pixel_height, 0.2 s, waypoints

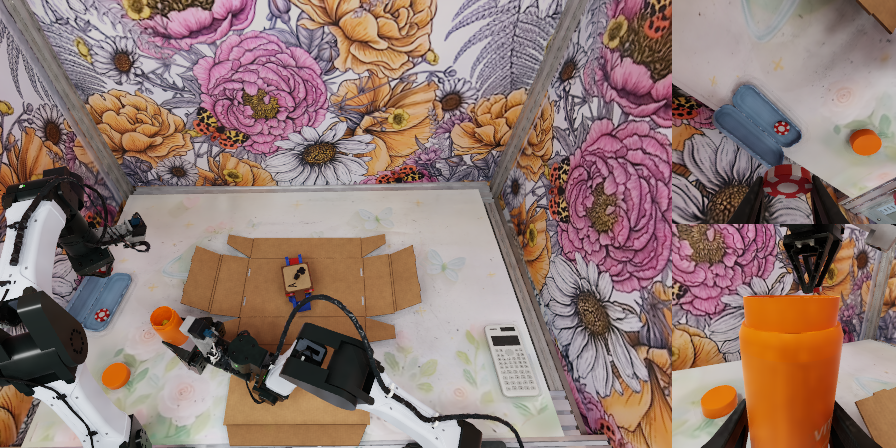R -345 791 351, -92 -15 36, 37 -1 93, 53. L -501 702 458, -10 99 8, 60 13 -79, 32. Camera 897, 0 77 63, 100 0 0

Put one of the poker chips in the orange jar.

R176332106500500500459 L108268228511483492496
